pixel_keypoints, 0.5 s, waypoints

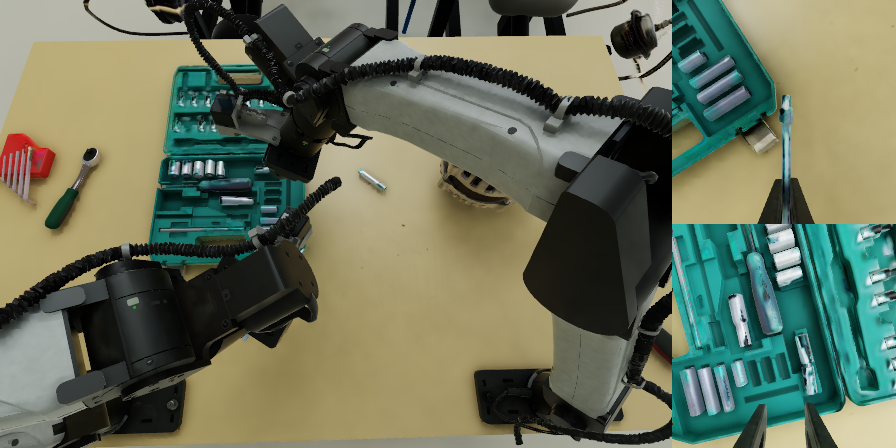R -86 -91 535, -43 25 87, 21 -91 37, 27. L -80 85 470, 20 -1 98, 86 48 -17, 6. Camera 554, 1 -34 -94

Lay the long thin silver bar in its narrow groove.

R568356504531421530547394518 L290461509374501487370481491
